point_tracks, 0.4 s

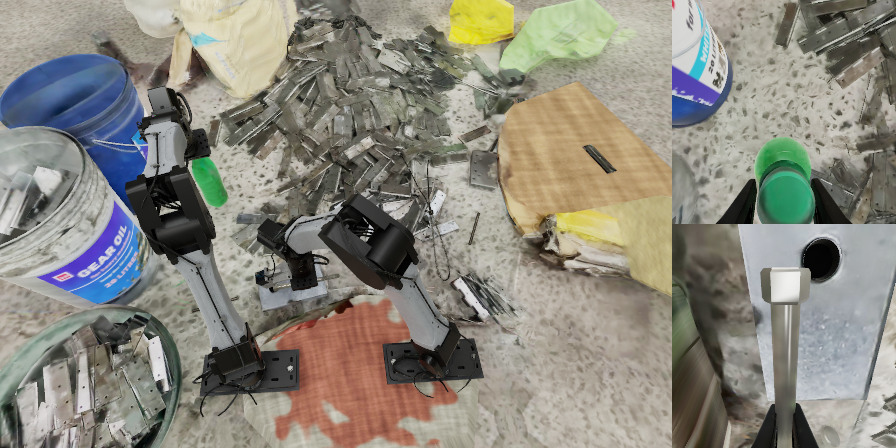R -83 155 928, 3 52 85, -20 -83 52, 11. L -379 -194 928, -15 -1 99, 96 -25 15, 42. Camera 959, 0 -51 -86
0: (299.9, 262.3, 0.826)
1: (306.0, 286.8, 0.920)
2: (304.3, 276.1, 0.936)
10: (182.6, 142.0, 0.810)
11: (207.0, 149.5, 0.933)
12: (183.8, 154.7, 0.924)

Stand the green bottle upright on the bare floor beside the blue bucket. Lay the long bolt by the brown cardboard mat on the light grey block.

0: (288.0, 264.8, 0.835)
1: (294.5, 286.5, 0.933)
2: (293.3, 279.8, 0.943)
10: (179.7, 144.0, 0.824)
11: (197.3, 151.5, 0.945)
12: (183.2, 155.4, 0.938)
